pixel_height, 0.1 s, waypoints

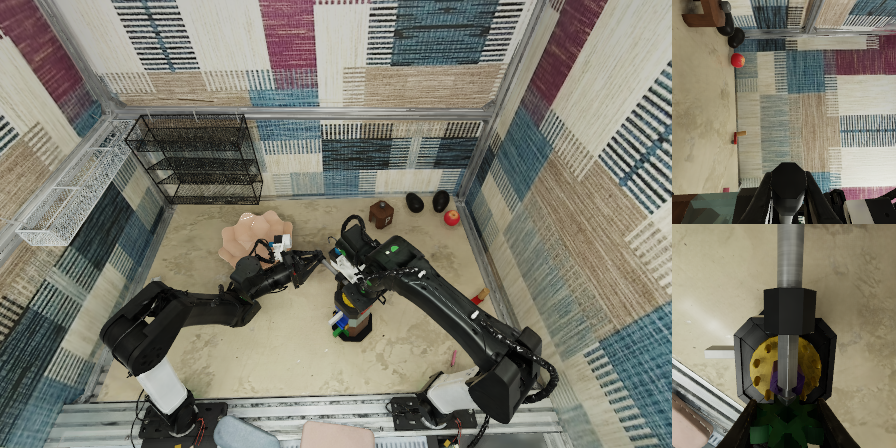R 51 692 351, -14 97 21, 74 -3 67, 42. L -56 694 465, 88 -5 46, -4 -100 -5, 20. Camera 893, -1 77 64, 100 1 0

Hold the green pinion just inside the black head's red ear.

R360296201500502499489 L318258198499501501487
